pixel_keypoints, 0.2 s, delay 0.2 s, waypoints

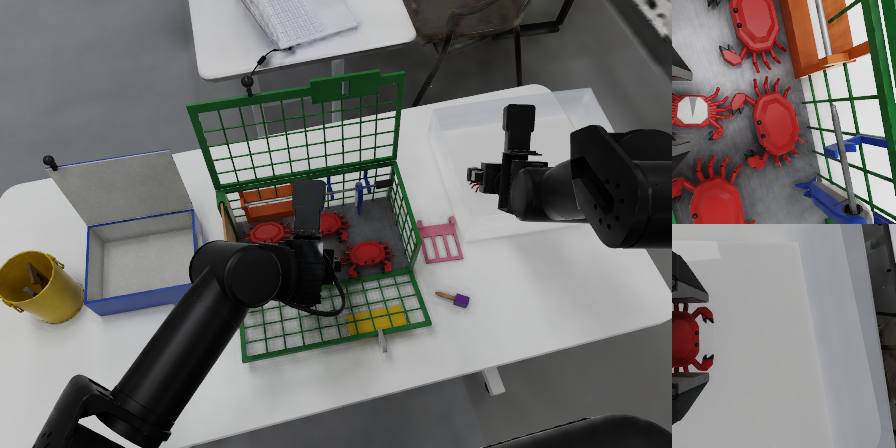R 304 -99 993, 2 -17 98, 100 3 -2, 53. L -39 67 874, 3 3 100, 100 4 -3, 46. Camera 863, 0 -47 -88

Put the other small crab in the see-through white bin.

R675424460634416465675418465 L473562523498558520458555520
